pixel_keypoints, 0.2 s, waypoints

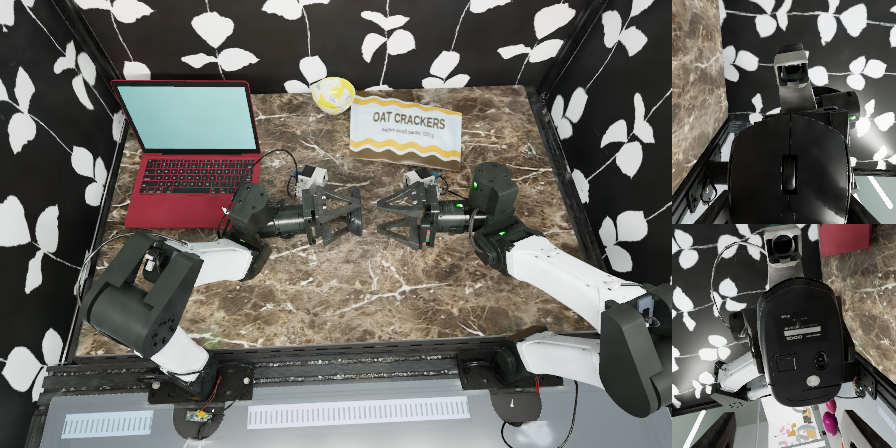R 86 -12 724, -100 1 10, 8 64 77, 65. L 31 -19 751, 99 -11 2, -4 -51 -86, 61. Camera 858, 0 -46 -89

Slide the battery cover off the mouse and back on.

R614490498546471499546514493 L452492487515463487517493479
